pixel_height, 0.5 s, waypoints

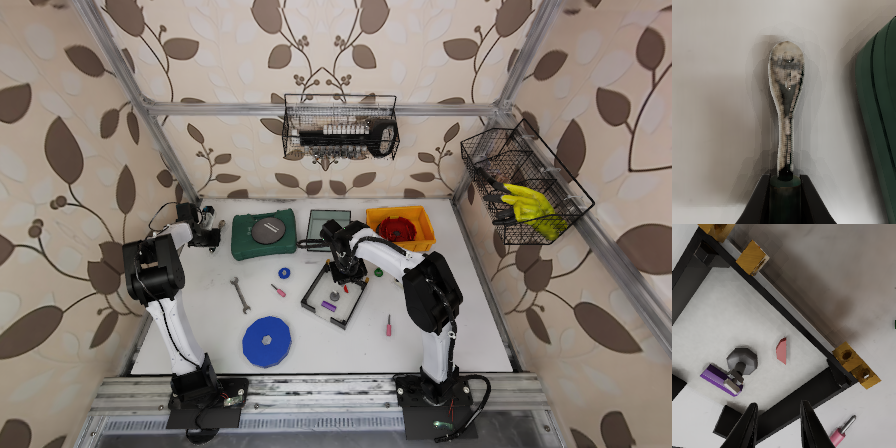R 37 800 414, -1 100 0, 96 1 26, 32. L -461 863 623, 3 87 49, 100 -2 -3, 21. Camera 885, 0 78 63, 100 0 0

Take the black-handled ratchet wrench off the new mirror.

R345283059504501503499 L214240021501497501489
